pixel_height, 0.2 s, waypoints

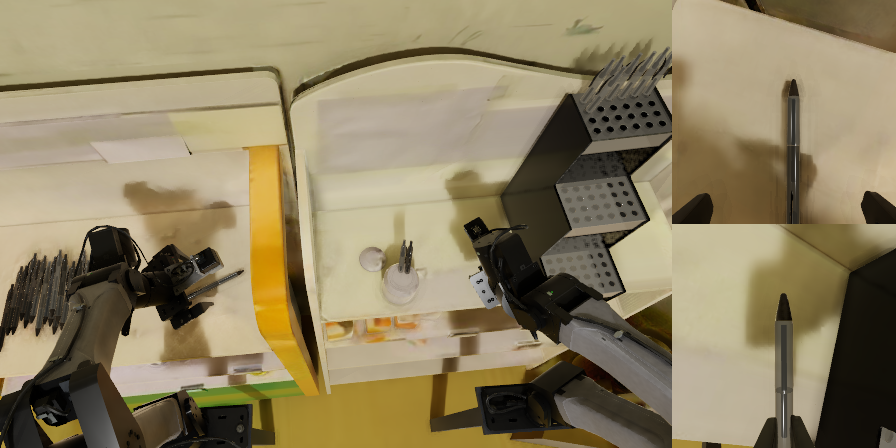R 290 793 298, 13 80 58, 84 -40 36, 9. L -271 824 276, 38 85 37, 48 16 -86, 92. Camera 876, -1 90 44, 100 1 0

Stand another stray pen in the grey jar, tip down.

R500274081498479474491 L197284053500500500501
